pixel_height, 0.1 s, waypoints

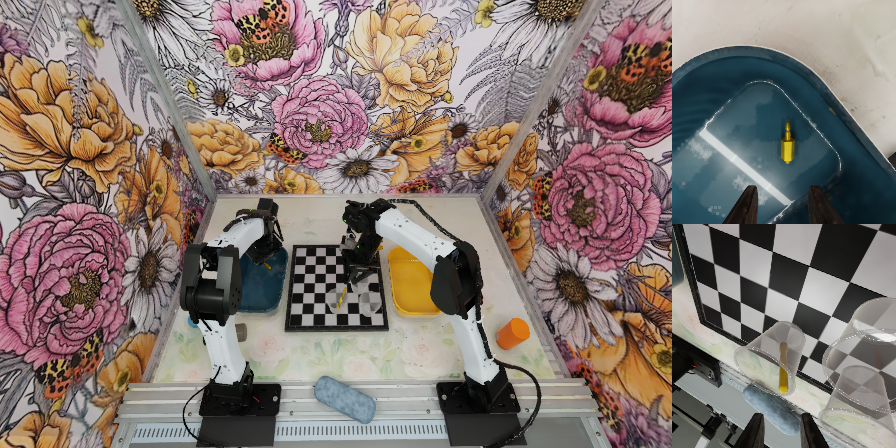R 45 754 411, -35 87 -36, 88 44 21, 24. L -233 807 522, -17 97 16, 70 0 71, 32. Camera 879, 0 77 64, 100 -1 0

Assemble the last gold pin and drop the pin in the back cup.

R347286105501502500501 L266262041501500499501
